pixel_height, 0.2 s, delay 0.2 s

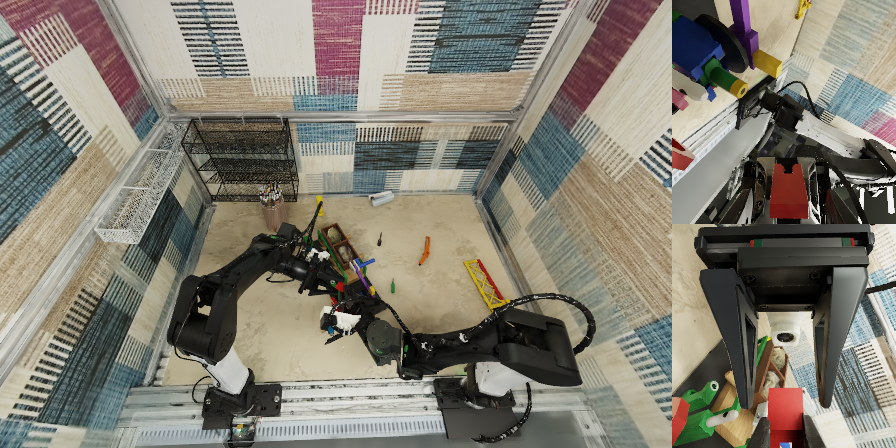R 24 703 329, -46 11 88, 39 -87 31, 20. L -3 698 351, 92 31 -26, 38 -87 31, 45. Camera 889, 0 78 63, 100 0 0

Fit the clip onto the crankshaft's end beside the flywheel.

R346292186500500500494 L336284191500500500455
